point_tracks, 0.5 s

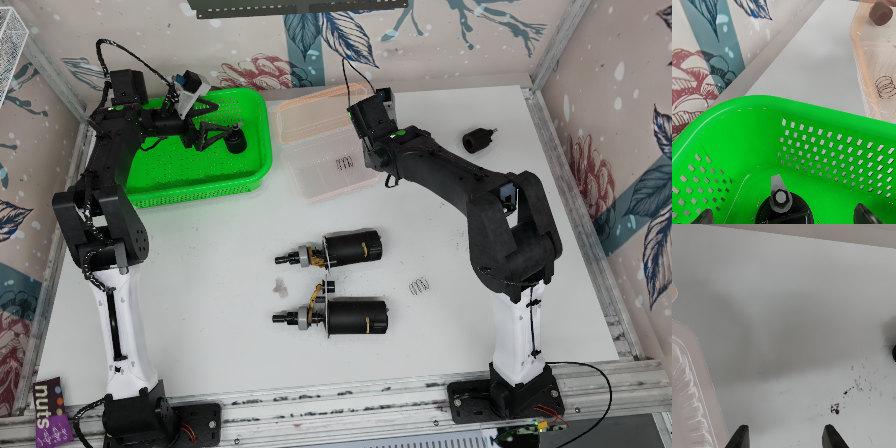R 125 -171 924, 24 -27 93, 96 -8 -27, 39. L -258 -232 946, 80 -19 57, 48 77 -41, 76. Camera 847, -1 -45 -89
0: (386.7, 151.1, 0.812)
1: (380.2, 146.6, 0.932)
2: (407.7, 143.1, 0.916)
10: (163.2, 122.0, 0.878)
11: (227.3, 133.6, 0.926)
12: (211.3, 104.6, 0.966)

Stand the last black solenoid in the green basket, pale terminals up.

0: (410.7, 139.7, 0.816)
1: (412.2, 132.2, 0.931)
2: (437.8, 142.2, 0.914)
10: (163.2, 122.1, 0.878)
11: (227.3, 133.8, 0.926)
12: (211.3, 104.8, 0.966)
